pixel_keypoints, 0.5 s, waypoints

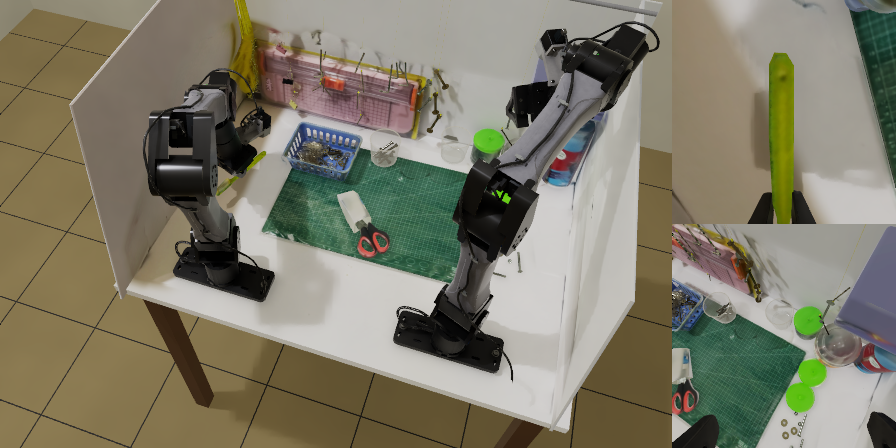R 350 -206 1088, -19 -8 98, 97 -14 18, 92. L -211 -115 1346, 10 45 89, 78 53 -35, 13. Camera 1083, 0 -59 -81

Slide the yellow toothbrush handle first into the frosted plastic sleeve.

R736312500669330500727320500 L471427409482475420469472414
